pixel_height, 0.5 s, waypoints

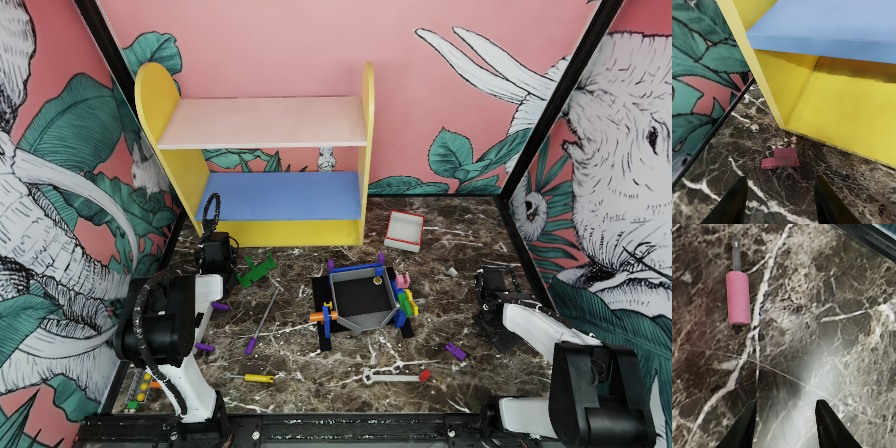R 417 845 329, 43 90 11, 45 -11 -89, 40. L -365 795 558, -48 49 72, 87 21 44, 46. Camera 878, 0 77 64, 100 0 0

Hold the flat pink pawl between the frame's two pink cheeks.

R504322041513501493501 L211252083500500500499
